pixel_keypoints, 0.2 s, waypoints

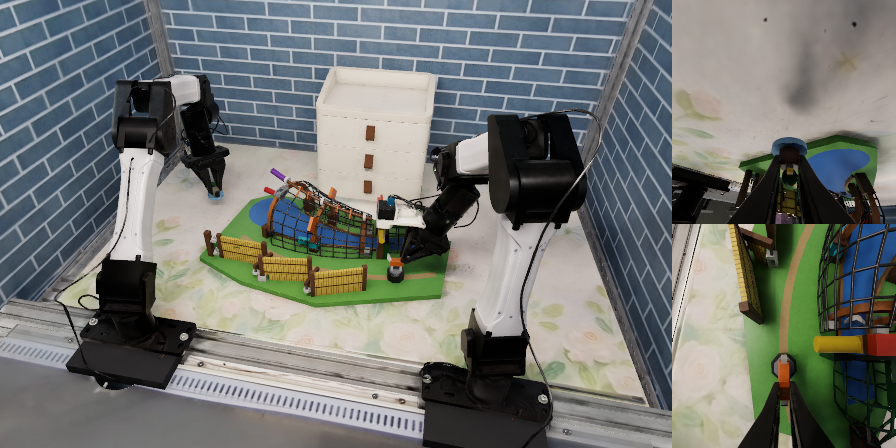R 142 64 939, -50 69 53, 2 -60 80, 10. L -301 -91 1149, 15 89 43, 79 -37 48, 19. Camera 704, 0 -79 -62

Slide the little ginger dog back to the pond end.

R601487497565553504564542496 L366375500382443496376447504
